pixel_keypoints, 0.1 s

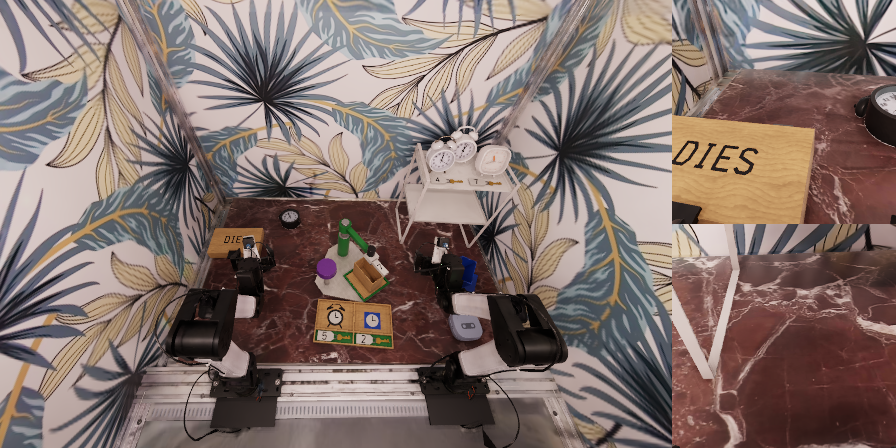R 351 112 935, 4 -47 88, 100 7 -1, 91. L -296 92 901, -26 -60 76, 97 -14 22, 91. Camera 887, 3 -62 -79

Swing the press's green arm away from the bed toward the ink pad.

L421571489437531492404539492
